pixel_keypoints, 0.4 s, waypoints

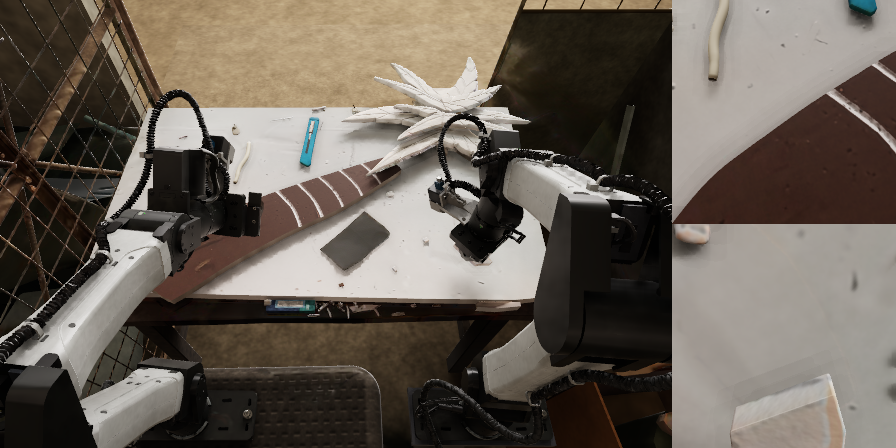R 242 45 764, 3 46 89, 75 -59 28, 31. L -176 -33 731, 16 -19 97, 98 11 -14, 93. Camera 705, -1 -55 -84

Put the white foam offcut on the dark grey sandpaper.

R635474497605530503627516495 L374543449444547452377533466
